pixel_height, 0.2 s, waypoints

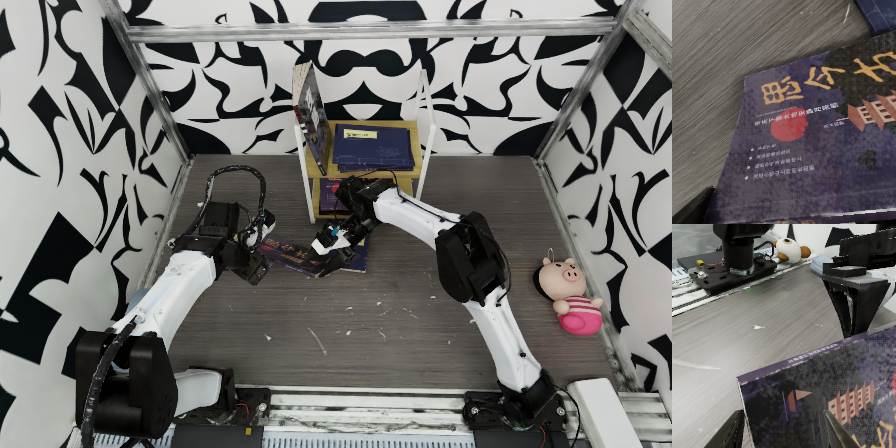R -62 760 411, -74 44 -50, -63 -19 75, 47. L -218 760 434, 11 88 47, 79 20 -58, 86. Camera 873, -2 82 57, 100 2 0

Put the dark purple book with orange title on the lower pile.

R315266130497498506499 L256246129512524506501
